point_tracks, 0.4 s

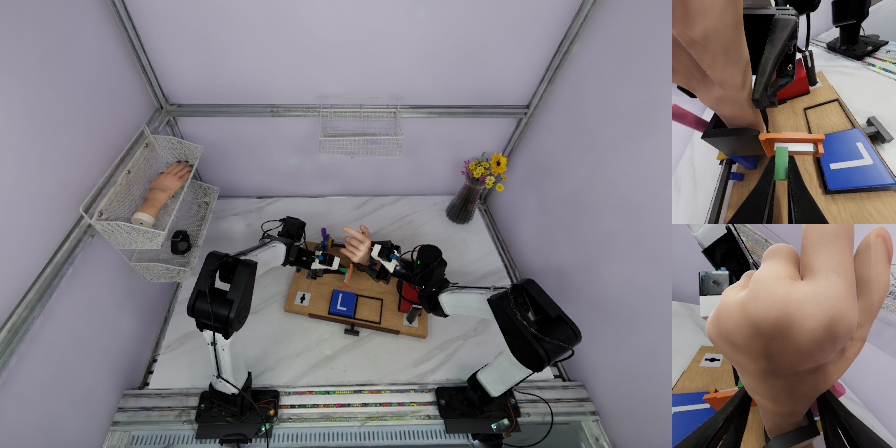R 82 86 836, -87 -32 37, 42 -87 25, 61. L 14 136 875, 92 32 23, -25 93 -28, 12. Camera 883, 1 -63 -77
0: (405.4, 270.4, 0.792)
1: (359.0, 267.4, 0.826)
2: (370.5, 241.8, 0.847)
10: (302.6, 258.0, 0.846)
11: (339.4, 274.9, 0.870)
12: (342.0, 264.5, 0.879)

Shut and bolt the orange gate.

0: (405.4, 270.5, 0.792)
1: (361.9, 261.0, 0.831)
2: (367.7, 248.2, 0.841)
10: (301.9, 263.7, 0.843)
11: (340.7, 274.2, 0.871)
12: (341.6, 267.6, 0.877)
